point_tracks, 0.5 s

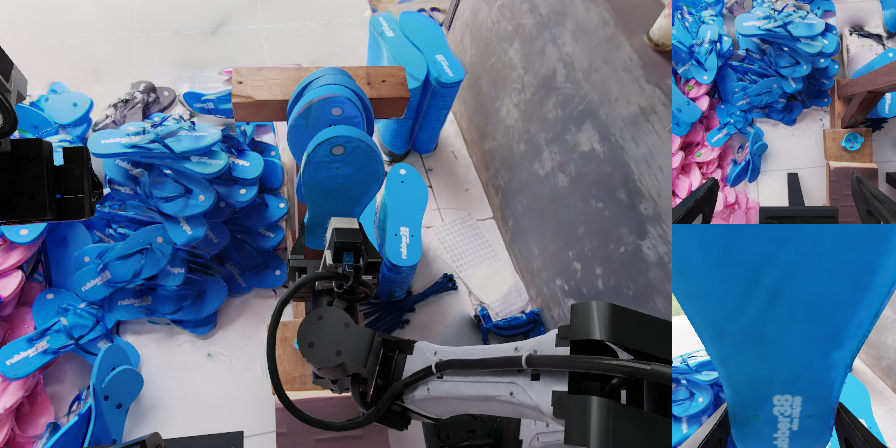R -7 9 567, -4 -86 51, 99 3 13, 70. L -287 -31 419, -9 2 100, 99 -8 9, 92. Camera 951, 5 -46 -88
0: (334.5, 318.5, 0.505)
1: (297.1, 229.8, 0.561)
2: (364.2, 231.8, 0.573)
10: (-57.1, 177.7, 0.299)
11: (102.9, 188.6, 0.424)
12: (-17.2, 197.1, 0.414)

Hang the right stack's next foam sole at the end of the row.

0: (330.0, 306.3, 0.513)
1: (307.8, 220.8, 0.572)
2: (344.1, 221.7, 0.578)
10: (-57.2, 177.7, 0.299)
11: (103.0, 188.6, 0.424)
12: (-17.4, 197.1, 0.414)
